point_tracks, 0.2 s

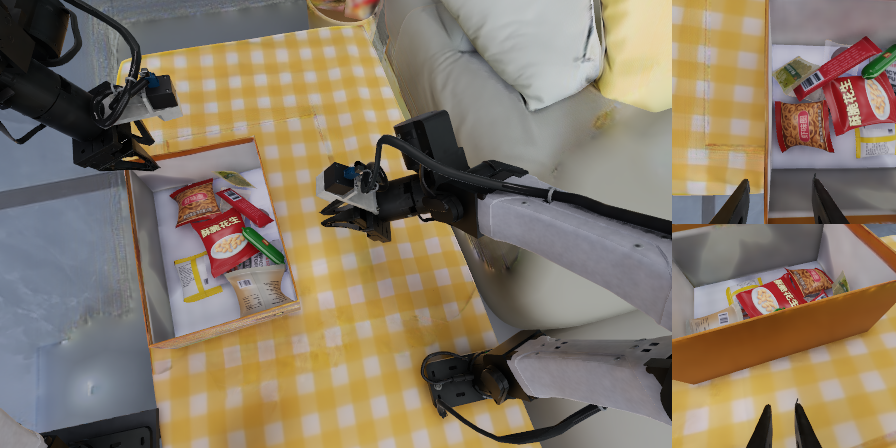R -10 -11 548, -86 20 47, -2 -93 35, 14. L -279 -106 516, 31 25 92, 31 88 -35, 41. Camera 612, 9 -34 -93
0: (401.8, 199.5, 0.491)
1: (329.5, 227.3, 0.542)
2: (329.2, 207.4, 0.553)
10: (64.2, 106.7, 0.406)
11: (149.9, 169.3, 0.505)
12: (145.0, 135.8, 0.527)

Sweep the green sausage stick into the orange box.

0: (401.7, 199.5, 0.491)
1: (329.5, 227.2, 0.542)
2: (329.1, 207.7, 0.553)
10: (37.3, 103.4, 0.380)
11: (134.2, 167.1, 0.482)
12: (129.3, 130.3, 0.500)
